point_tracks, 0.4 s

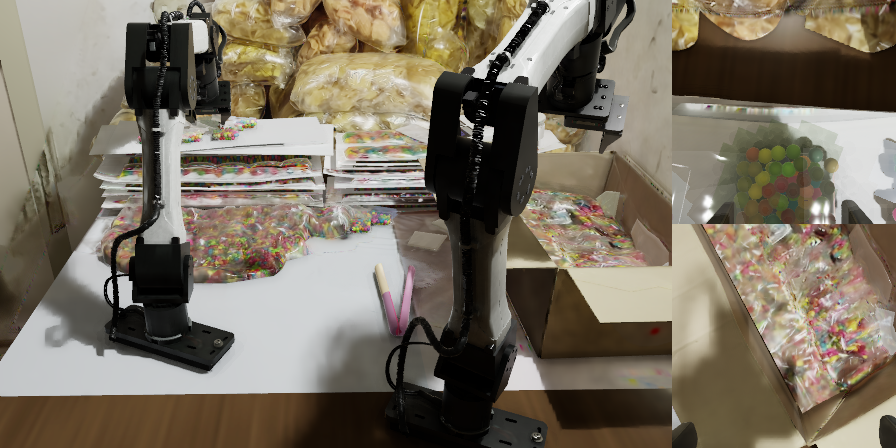R 319 -118 899, 21 56 80, 91 18 -37, 94. L -270 -218 1369, -7 50 86, 99 -5 11, 53. Camera 642, 0 -88 -48
0: (571.9, 75.1, 0.803)
1: (523.2, 134.2, 0.920)
2: (608.5, 145.2, 0.878)
10: (202.9, 82.3, 1.266)
11: (226.3, 120.7, 1.373)
12: (191.4, 121.8, 1.365)

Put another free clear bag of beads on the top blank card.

0: (571.9, 75.0, 0.803)
1: (523.2, 134.1, 0.920)
2: (608.5, 145.2, 0.878)
10: (200.7, 64.1, 1.223)
11: (224.3, 101.5, 1.335)
12: (187.8, 103.1, 1.325)
